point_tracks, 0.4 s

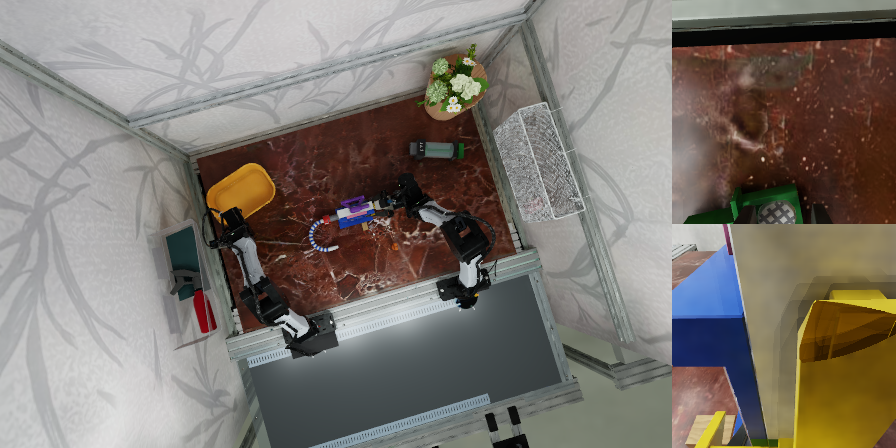R 120 -53 1330, -93 27 24, -27 -96 5, 41. L -365 60 1354, -33 12 94, -25 -97 4, 28. Camera 1378, 0 -5 -100
0: (398.8, 200.7, 1.302)
1: (370.0, 217.6, 1.329)
2: (365.5, 202.2, 1.332)
10: (243.5, 236.9, 1.241)
11: (239.4, 233.6, 1.355)
12: (242.4, 245.8, 1.353)

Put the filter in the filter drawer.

0: (398.7, 200.6, 1.302)
1: (369.5, 216.2, 1.329)
2: (365.9, 203.6, 1.331)
10: (243.1, 236.6, 1.208)
11: (238.9, 233.3, 1.322)
12: (241.9, 245.7, 1.320)
